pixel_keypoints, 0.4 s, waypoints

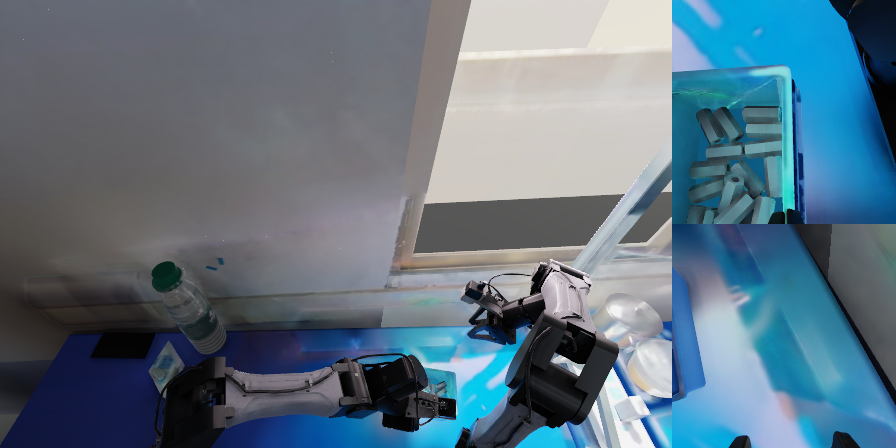R 334 251 792, -58 47 67, 40 -54 74, 38. L 180 393 702, 65 48 59, -17 85 -51, 2. Camera 892, -2 -70 -71

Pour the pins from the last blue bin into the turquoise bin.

R683632500635670496638638503 L554739521585785490585750515
